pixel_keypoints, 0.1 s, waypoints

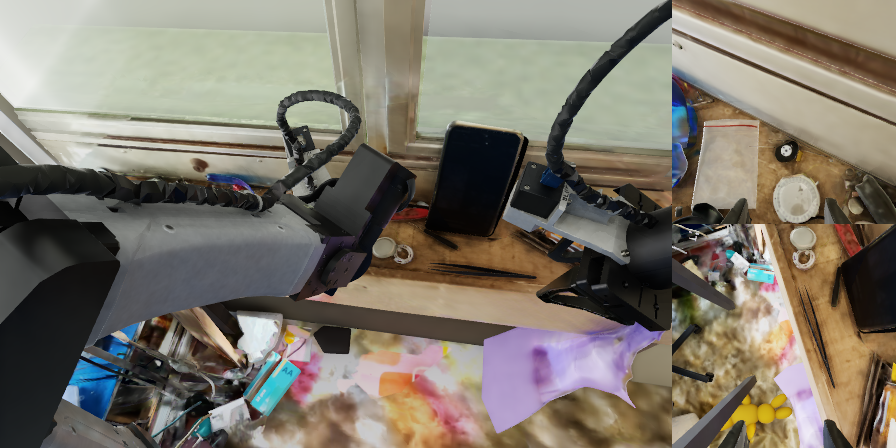R 208 48 414, -34 29 89, 44 -79 43, 43. L -28 -20 590, -18 -26 95, 94 -31 10, 42. Camera 536, -9 -49 -87

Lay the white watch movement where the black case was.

R853528498711622497727532501 L499521514501465508455490505
